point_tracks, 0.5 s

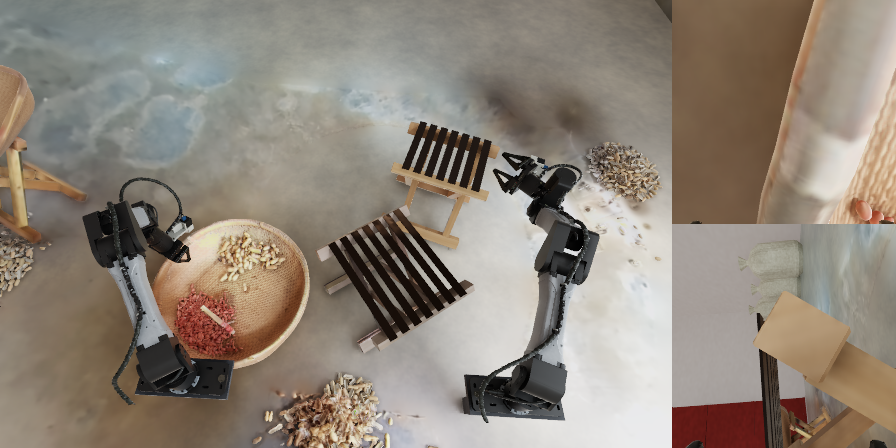R 525 -191 1137, -62 -66 42, -4 56 83, 71. L -535 106 1224, 15 46 87, 87 36 -34, 75. Camera 1202, 1 -51 -86
0: (533.6, 187.2, 1.086)
1: (507.4, 153.5, 1.099)
2: (495.5, 173.6, 1.174)
10: (159.0, 240.0, 1.120)
11: (189.5, 260.3, 1.208)
12: (169.6, 249.6, 1.241)

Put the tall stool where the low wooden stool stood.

0: (534.2, 186.1, 1.081)
1: (507.3, 152.8, 1.089)
2: (495.5, 172.1, 1.166)
10: (159.0, 240.0, 1.119)
11: (189.5, 260.4, 1.208)
12: (169.6, 249.6, 1.240)
